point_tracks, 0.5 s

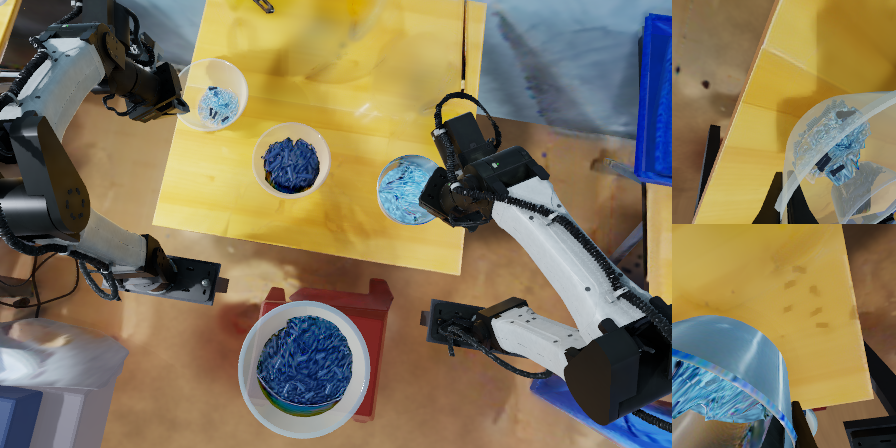R 182 -28 783, -10 13 99, 85 52 1, 5. L -288 -218 829, 33 8 94, 90 -34 -29, 4. Camera 849, 2 -17 -98
0: (464.4, 195.0, 0.665)
1: (432.4, 204.4, 0.783)
2: (444.5, 211.8, 0.783)
10: (133.8, 83.6, 0.716)
11: (187.8, 105.2, 0.825)
12: (177.6, 110.5, 0.832)

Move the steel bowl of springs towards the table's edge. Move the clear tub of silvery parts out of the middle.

0: (465.5, 208.8, 0.691)
1: (435.6, 216.7, 0.809)
2: (444.8, 222.3, 0.809)
10: (132.2, 94.3, 0.729)
11: (185.1, 115.0, 0.838)
12: (176.7, 118.9, 0.844)
